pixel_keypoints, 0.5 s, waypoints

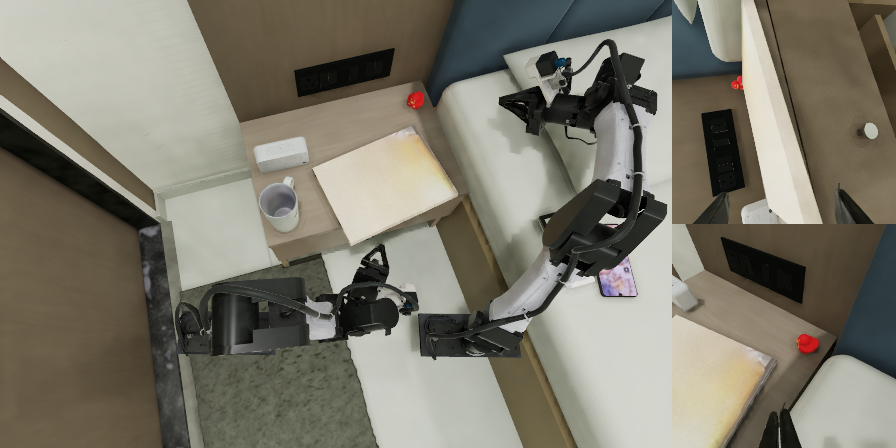R 360 -260 779, -74 -35 58, 58 -76 28, 0. L 97 76 860, 35 -71 61, -15 60 78, 61. Camera 881, 0 -33 -95

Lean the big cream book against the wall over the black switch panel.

R730332500 L526572580538521556544500563
